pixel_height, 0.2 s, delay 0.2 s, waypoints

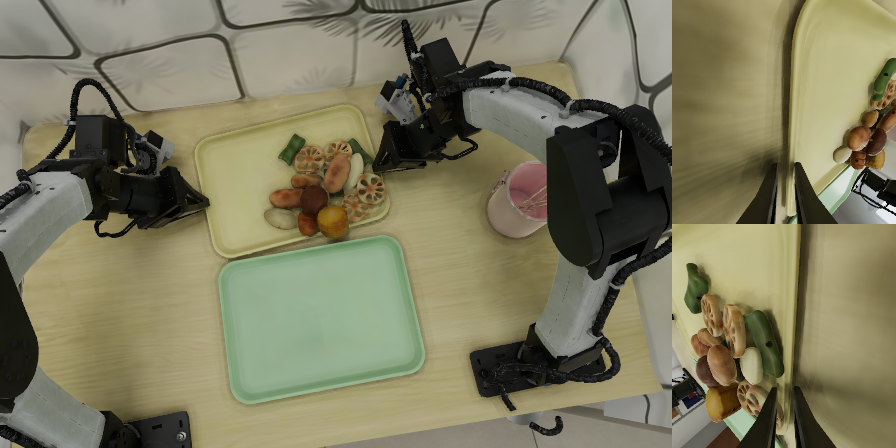R 78 770 326, -55 82 -13, 79 57 22, 15. L -229 775 259, 57 81 16, 77 -59 23, 15. Camera 792, 0 96 28, 100 0 0

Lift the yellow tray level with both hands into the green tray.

R380172005497499498493 L204207006499503503492
